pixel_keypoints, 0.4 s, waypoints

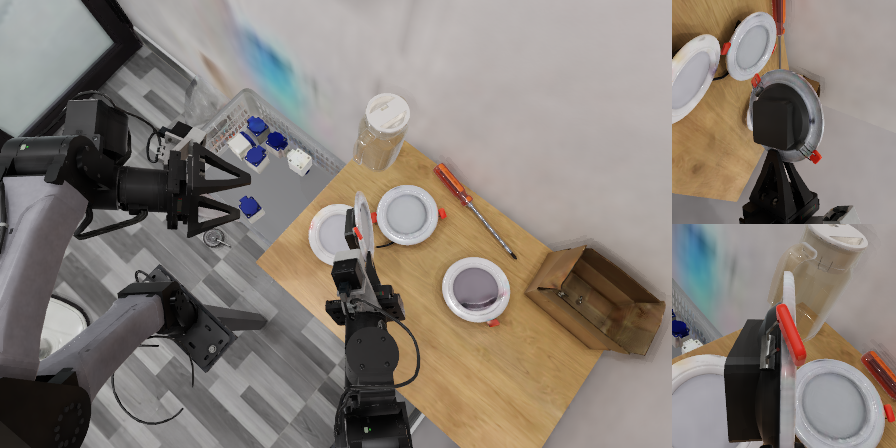R 46 56 572, 4 -81 59, 95 -15 -27, 9. L -143 -40 532, 92 4 39, 36 -49 -79, 86. Camera 715, 0 -27 -96

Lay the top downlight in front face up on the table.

R525711490537600503549598496 L304449482404422466395486483
